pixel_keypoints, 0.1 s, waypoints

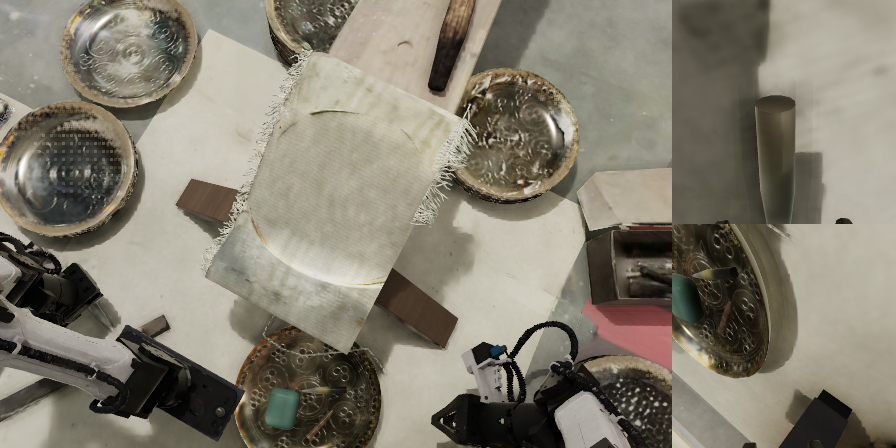R 165 302 859, -61 23 76, 78 35 52, 22. L -442 139 993, 3 25 97, 74 -66 14, 44. Camera 1039, 0 -22 -98

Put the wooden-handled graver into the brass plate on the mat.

R673798500597790498617798501 L221605518266599516240632517
